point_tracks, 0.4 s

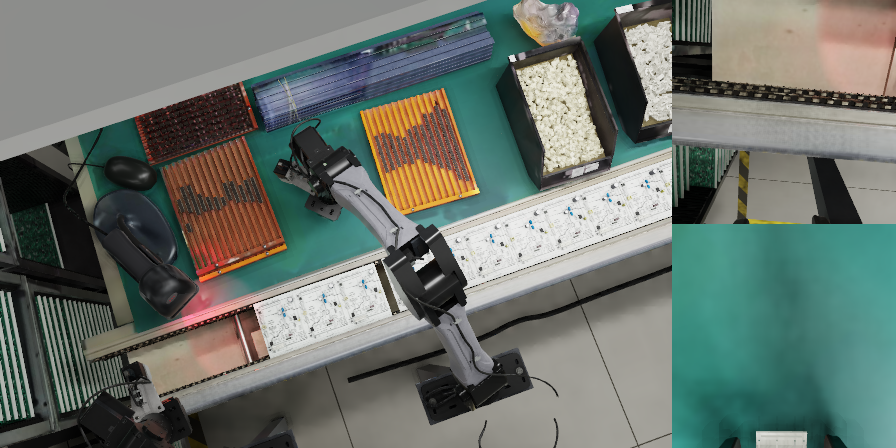R -14 -51 1354, -6 16 99, 42 -89 17, 41. L -302 340 1191, -7 3 100, 91 -41 8, 30. Camera 1337, 0 -19 -98
0: (332.1, 186.4, 1.236)
1: (322.5, 212.4, 1.349)
2: (335.2, 185.6, 1.359)
10: (152.1, 434.7, 1.072)
11: (179.0, 409.8, 1.193)
12: (152.7, 422.0, 1.189)

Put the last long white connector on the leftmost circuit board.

0: (332.1, 186.4, 1.236)
1: (323.8, 209.7, 1.350)
2: (334.0, 188.2, 1.358)
10: (152.0, 434.7, 1.072)
11: (179.1, 409.9, 1.193)
12: (152.8, 422.1, 1.189)
